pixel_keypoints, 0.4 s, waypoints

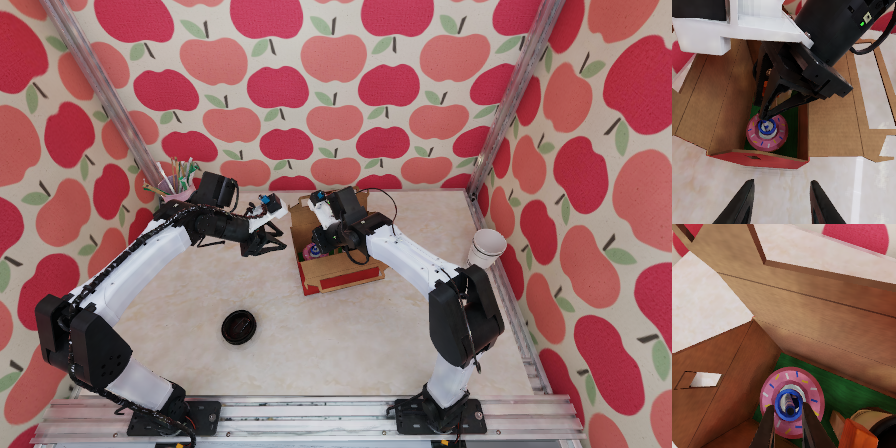R -48 36 855, -53 12 84, 77 -35 53, 18. L -136 38 773, 75 24 62, 29 73 -62, 37. Camera 861, -2 -65 -76

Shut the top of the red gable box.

R527512378493522395503514392 L397507500446535503442513497
